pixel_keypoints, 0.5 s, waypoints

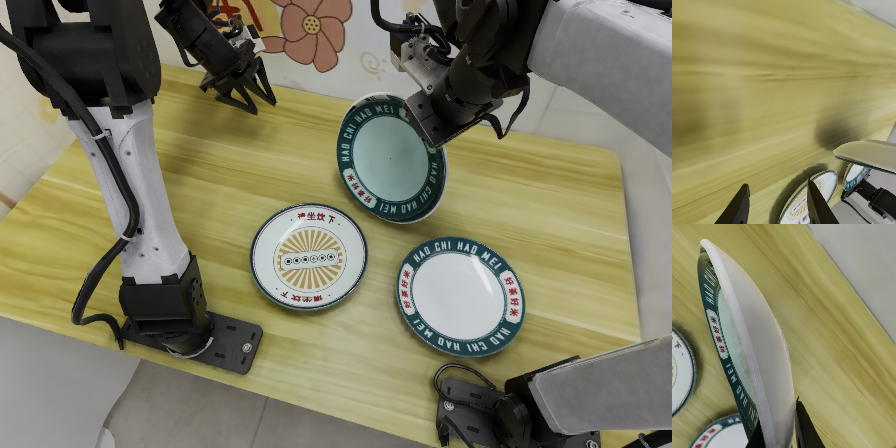R 130 -129 511, -6 11 99, 84 -53 11, 15. L -133 -214 654, 56 51 66, 82 -19 -54, 39. Camera 551, 0 -51 -86

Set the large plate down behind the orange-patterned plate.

R634263450586323465599336459 L373238500439311498413331502
